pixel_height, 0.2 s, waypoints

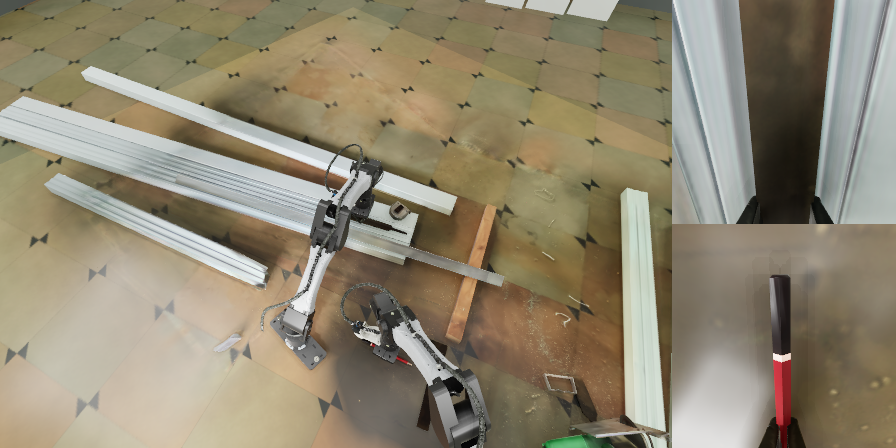R 152 1079 316, 0 100 -1, 47 0 88, 6. L 94 1035 786, 1 100 2, 36 -2 93, 29. Camera 1095, 0 81 59, 100 0 0

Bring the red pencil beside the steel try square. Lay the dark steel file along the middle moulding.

R387352015499500500494 L361218059500500500471
